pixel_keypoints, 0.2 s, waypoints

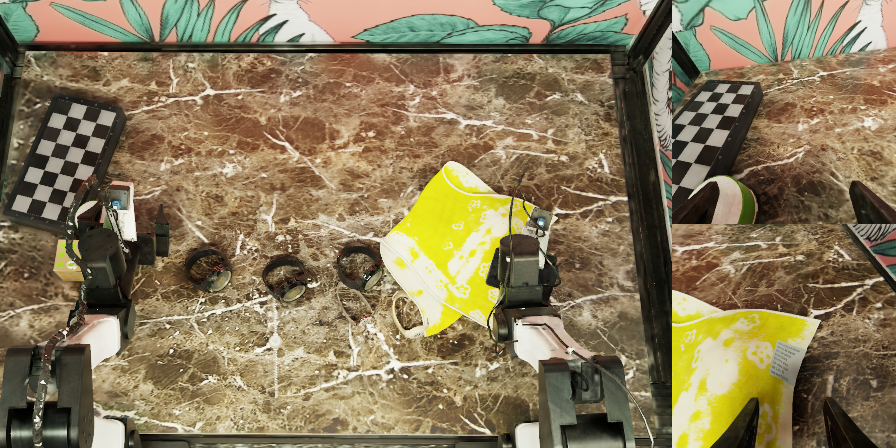R 315 46 1411, 29 -42 86, 94 29 -17, 47. L -332 -22 1381, -1 -70 71, 99 8 9, 92. Camera 1383, 0 -36 -93

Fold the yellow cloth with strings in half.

R682597495675543498710565498
